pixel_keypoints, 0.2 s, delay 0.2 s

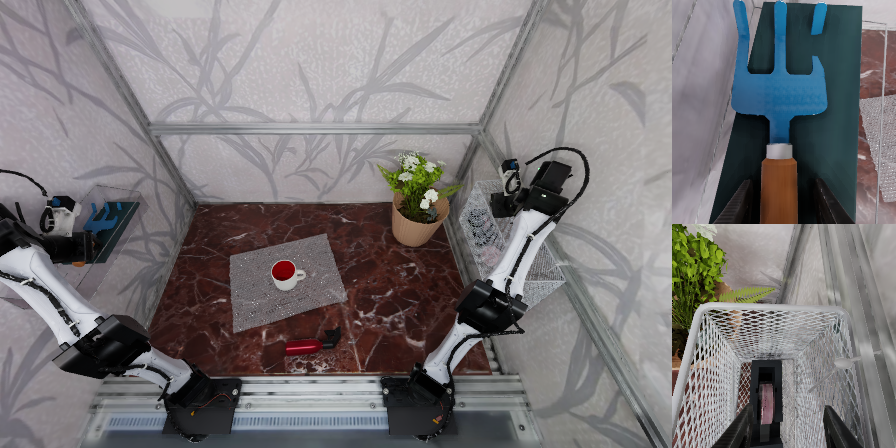R 482 -64 805, 15 -13 98, 98 -14 -17, 50. L -618 55 687, -17 3 99, 98 -5 17, 43. Camera 939, 0 -62 -78

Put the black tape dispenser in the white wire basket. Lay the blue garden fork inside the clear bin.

R692468453652462459682457459 L205534455267524463233526462
